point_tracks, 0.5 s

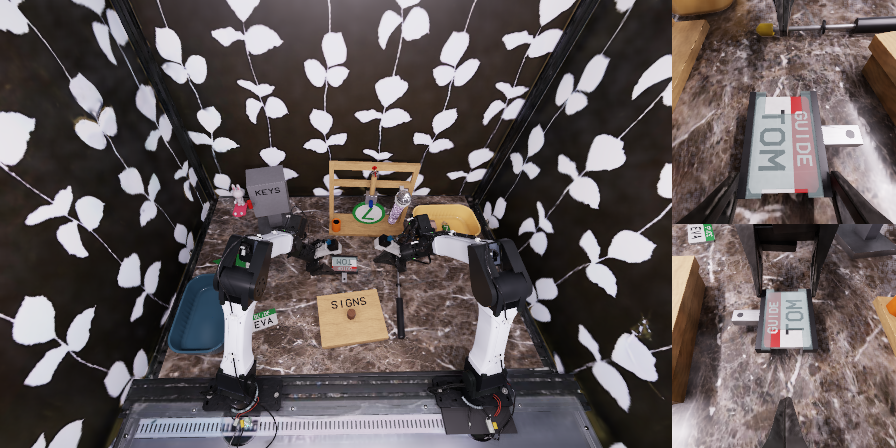R 144 126 952, -83 31 46, 3 -79 61, 0. L -12 137 976, 78 38 50, -3 82 -58, 69. Camera 873, 1 -64 -77
0: (411.2, 251.2, 0.897)
1: (378.0, 263.2, 0.946)
2: (377.6, 258.1, 0.958)
10: (304.0, 251.7, 0.916)
11: (332.1, 274.6, 0.950)
12: (333.0, 251.9, 1.002)

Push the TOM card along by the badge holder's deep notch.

0: (401.6, 254.7, 0.909)
1: (369.5, 267.2, 0.957)
2: (369.2, 262.2, 0.969)
10: (304.4, 257.8, 0.930)
11: (332.2, 279.8, 0.961)
12: (333.1, 260.6, 1.010)
